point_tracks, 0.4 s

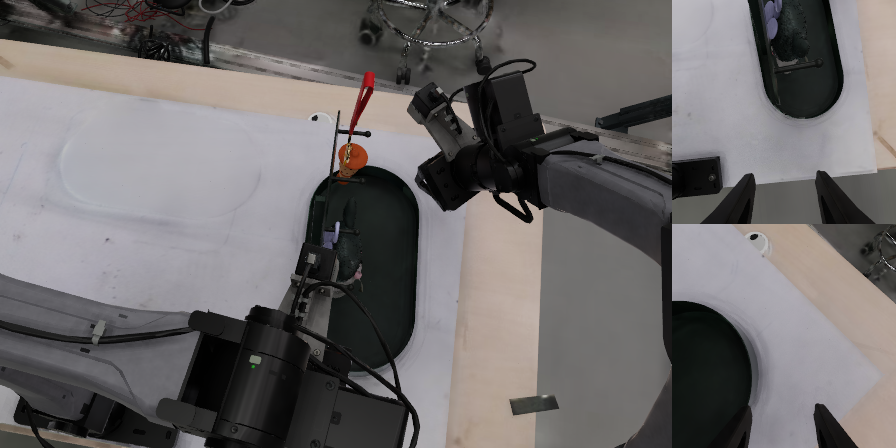R 135 -72 881, -35 -3 93, 79 -55 28, 47. L -35 130 627, 9 0 100, 96 25 -9, 47. Camera 827, 0 -43 -90
0: (485.6, 166.9, 0.769)
1: (416.9, 184.5, 0.872)
2: (453.5, 158.6, 0.891)
10: (277.4, 389.4, 0.507)
11: (333.3, 366.8, 0.624)
12: (267.5, 348.4, 0.630)

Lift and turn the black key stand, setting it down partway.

0: (479.3, 156.3, 0.766)
1: (407.5, 171.0, 0.866)
2: (442.7, 143.7, 0.885)
10: (275.6, 386.0, 0.502)
11: (333.6, 355.6, 0.618)
12: (266.6, 340.6, 0.624)
